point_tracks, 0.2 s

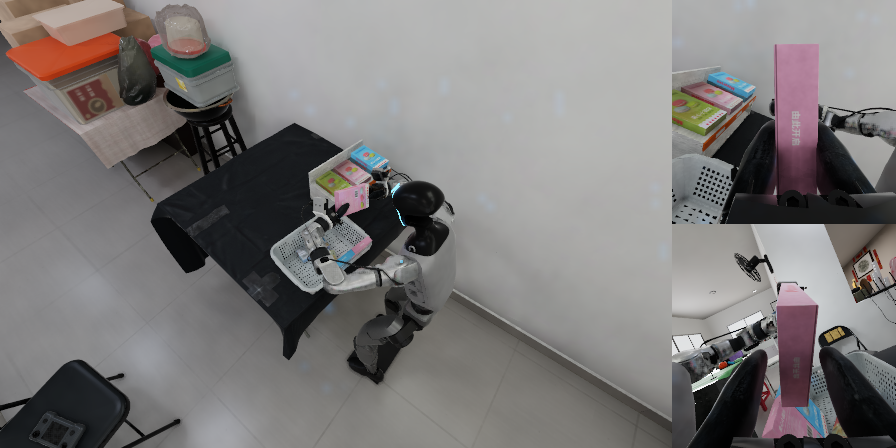R 110 -107 1242, -70 27 -66, -71 -19 67, 43. L 24 -67 1163, 62 -61 49, 71 19 -67, 23. Camera 1172, 0 -62 -78
0: (384.3, 189.4, 1.322)
1: (371.8, 196.8, 1.221)
2: (358.9, 194.6, 1.263)
10: (320.8, 225.8, 1.104)
11: (347.2, 205.9, 1.149)
12: (338.4, 204.0, 1.177)

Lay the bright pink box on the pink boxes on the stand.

0: (383.1, 190.2, 1.318)
1: (369.5, 197.6, 1.220)
2: (358.5, 195.6, 1.256)
10: (320.8, 225.8, 1.104)
11: (346.6, 205.7, 1.150)
12: (338.9, 204.1, 1.176)
